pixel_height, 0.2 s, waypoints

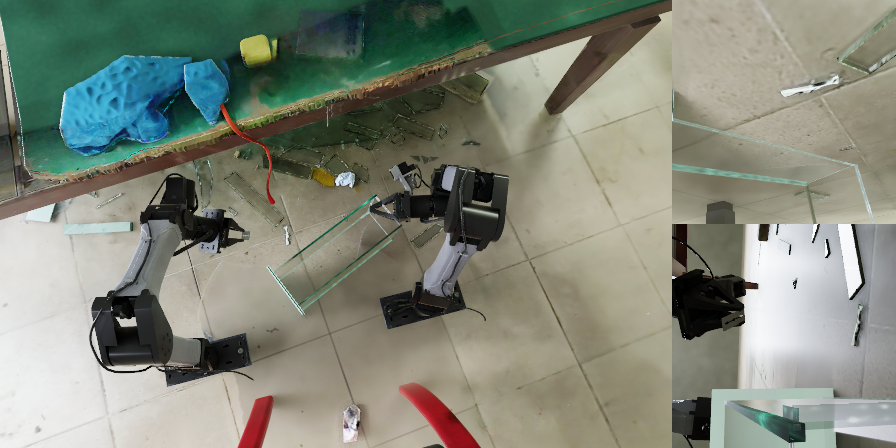R 101 1014 291, -98 18 1, 18 98 12, 14. L -240 1010 222, 55 83 6, 9 -13 99, 21. Camera 1160, 0 97 24, 100 0 0

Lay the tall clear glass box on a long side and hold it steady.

R374209141496504507495 L238235150500500500496
